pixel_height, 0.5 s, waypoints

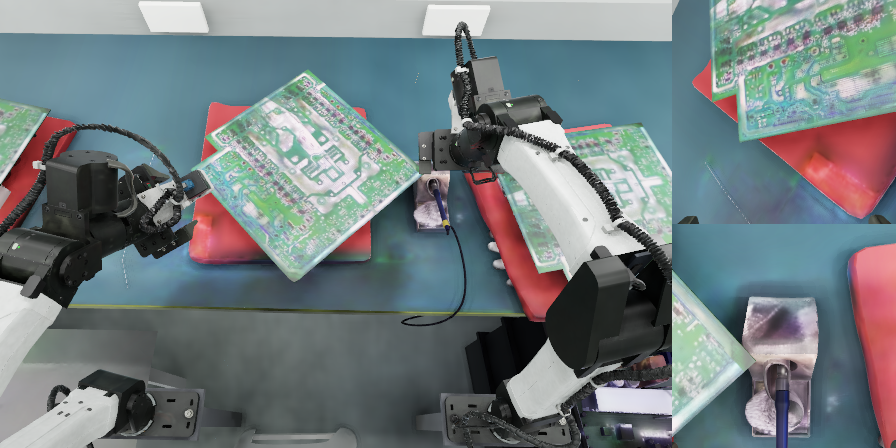R 205 648 431, -2 92 40, 100 1 1, 94. L -247 592 316, 26 71 66, 49 49 -72, 76. Camera 820, 0 90 43, 100 0 0

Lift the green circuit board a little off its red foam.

R451160167500502499500 L209213211534540519493
